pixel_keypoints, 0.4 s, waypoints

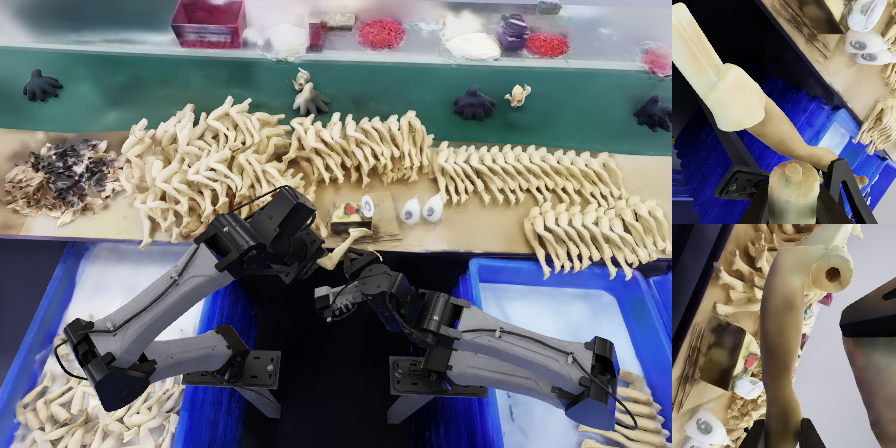R 31 65 828, -42 -49 77, -34 -70 -63, 20. L -33 64 799, 47 18 86, 61 -77 -17, 24. Camera 951, 1 -52 -85

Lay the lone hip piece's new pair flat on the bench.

R544602500516552492514543508 L449541524483552527477563520
